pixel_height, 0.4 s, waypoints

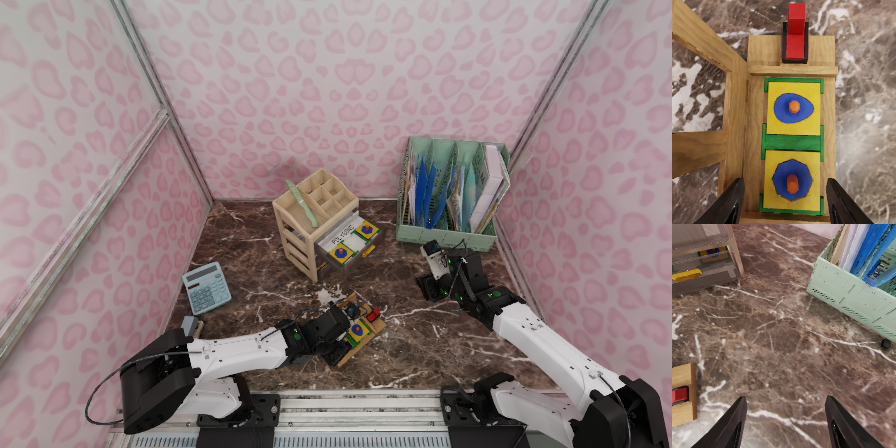R 252 734 418, -24 71 67, 91 -7 40, 63. L 0 829 277, 39 85 35, 65 1 -76, 61. Camera 887, -1 77 64, 100 1 0

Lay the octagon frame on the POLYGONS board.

R428276153500500500501 L341345028497504501501
